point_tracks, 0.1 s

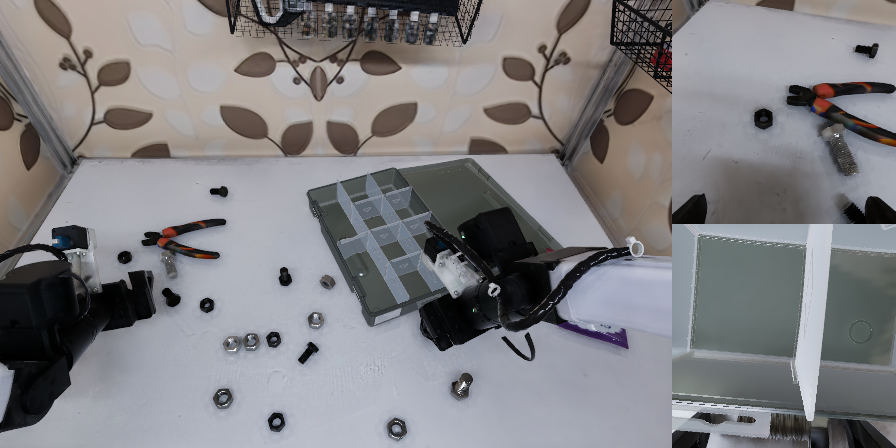R 176 148 619, -18 38 91, 89 -32 31, 82. L -339 91 606, -13 -27 95, 98 -16 9, 94. Camera 571, 0 -68 -74
0: (489.9, 303.6, 0.511)
1: (421.8, 331.9, 0.603)
2: (474.3, 305.9, 0.636)
10: (76.3, 324.0, 0.492)
11: (152.9, 277.2, 0.611)
12: (75.8, 290.3, 0.601)

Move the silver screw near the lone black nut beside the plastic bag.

0: (489.7, 303.5, 0.511)
1: (432.6, 326.3, 0.610)
2: (464.2, 310.7, 0.629)
10: (76.2, 323.9, 0.491)
11: (152.8, 277.0, 0.611)
12: (75.7, 290.2, 0.600)
